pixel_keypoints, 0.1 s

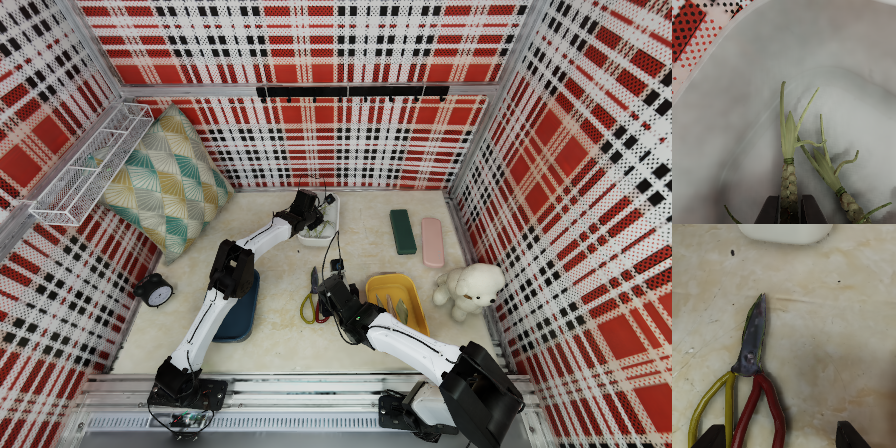R -7 197 833, -21 -11 97, 97 -11 20, 55. L -76 -47 1125, 26 -18 95, 59 81 -1, 10. Camera 892, 0 -61 -79

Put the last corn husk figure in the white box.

R507624500483603499511597501 L471488498482482498480477497
